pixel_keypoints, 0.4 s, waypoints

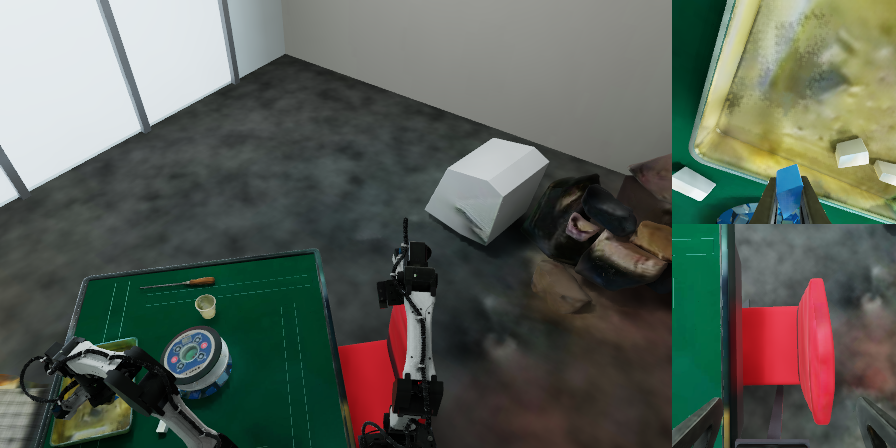R 174 196 1251, -7 30 95, 99 -9 10, 94. L -631 485 1281, 1 70 71, -67 -53 53, 15. Camera 1328, 0 -71 -71

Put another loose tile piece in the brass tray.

R573597500 L260739513274763510278774514
